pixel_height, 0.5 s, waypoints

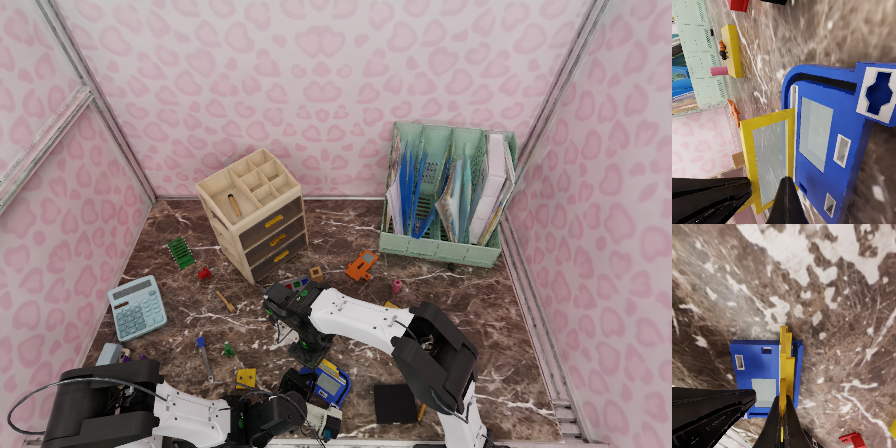R -55 841 305, 0 100 -1, 56 1 83, 4. L -62 867 262, 49 55 68, -32 83 -45, 0. Camera 912, -1 77 63, 100 1 0

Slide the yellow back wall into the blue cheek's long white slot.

R316355071500500500496 L312383013499500503500
